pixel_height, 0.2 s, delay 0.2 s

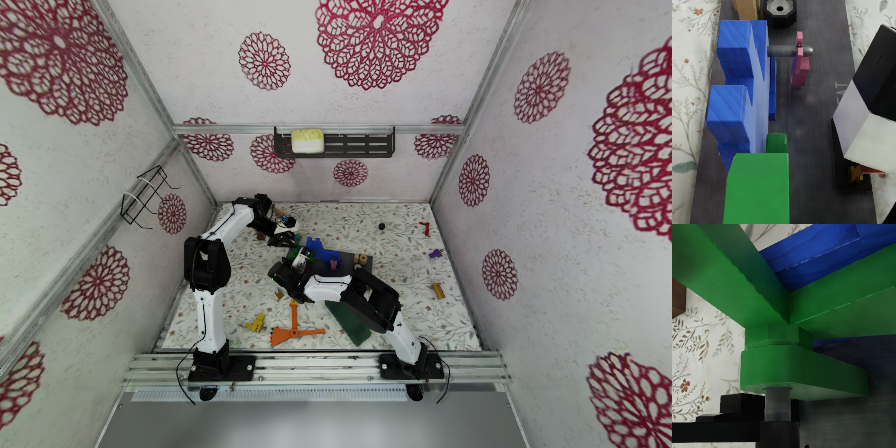R -183 812 454, -28 58 76, 80 58 -15, 16. L -162 737 515, 76 64 -13, -18 1 -98, 25. Camera 887, 0 77 64, 100 0 0

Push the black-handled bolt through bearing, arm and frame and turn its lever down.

R290268063497497499484 L295244137500500502499
